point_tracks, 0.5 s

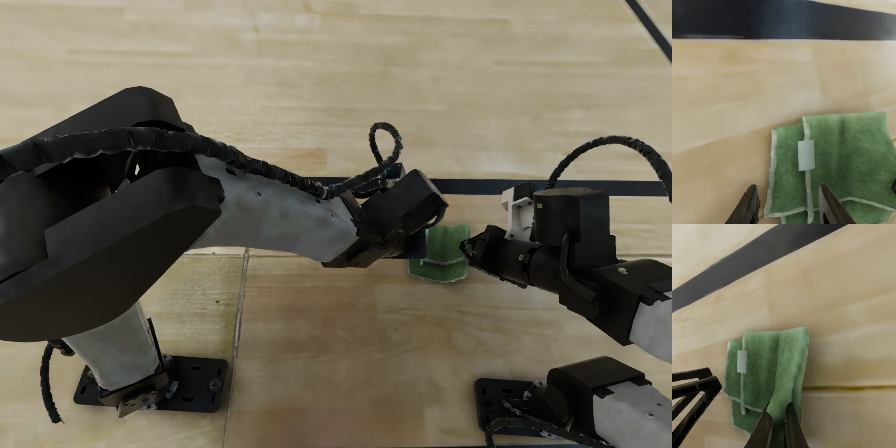R 221 39 574, -32 -11 94, 86 38 34, 9. L 124 24 597, 45 5 89, 89 -3 -45, 41. Camera 562, 4 -48 -88
0: (530.0, 263.2, 0.461)
1: (462.3, 244.3, 0.569)
2: (474.8, 250.4, 0.579)
10: (385.0, 236.9, 0.490)
11: (425.5, 237.8, 0.583)
12: (390.7, 238.2, 0.611)

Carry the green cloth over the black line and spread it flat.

0: (529.7, 262.8, 0.460)
1: (463.6, 245.0, 0.569)
2: (472.3, 249.3, 0.576)
10: (382.4, 240.5, 0.497)
11: (423.9, 241.9, 0.588)
12: (390.3, 241.6, 0.617)
